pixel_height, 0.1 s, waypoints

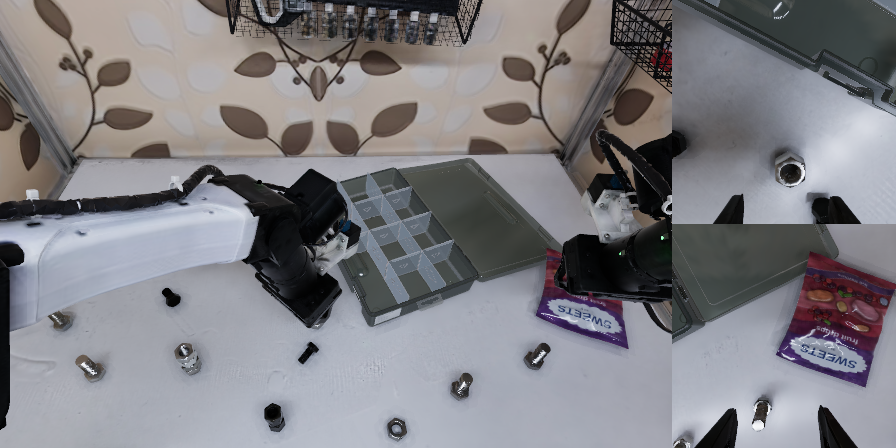R 323 429 295, 5 91 40, 99 0 -11, 50. L -36 516 312, 17 97 16, 73 -2 -68, 50. Camera 571, 0 74 68, 100 0 0

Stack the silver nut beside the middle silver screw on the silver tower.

R583281142501500499499 L310306051500498503501
